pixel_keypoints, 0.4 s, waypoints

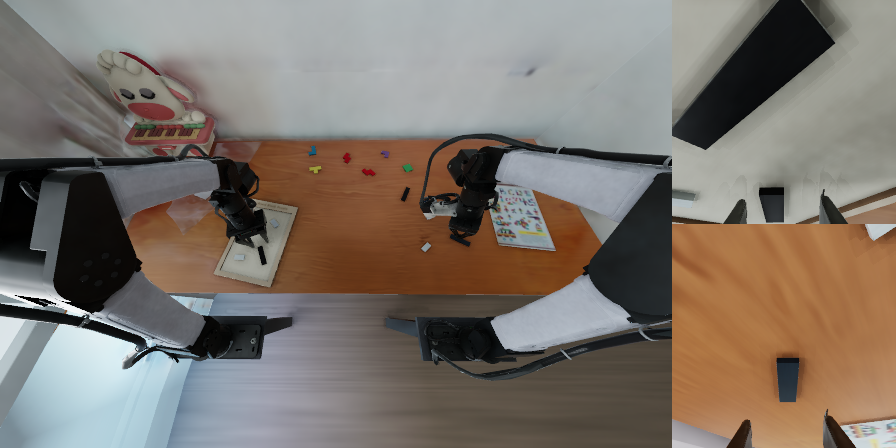R 367 19 553, 29 56 77, 50 -78 37, 36. L -233 54 570, 14 67 73, 92 -35 15, 37. Camera 564, -1 -42 -91

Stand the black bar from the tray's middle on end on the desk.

R635471500622519503626501497 L404491508431528502415537504
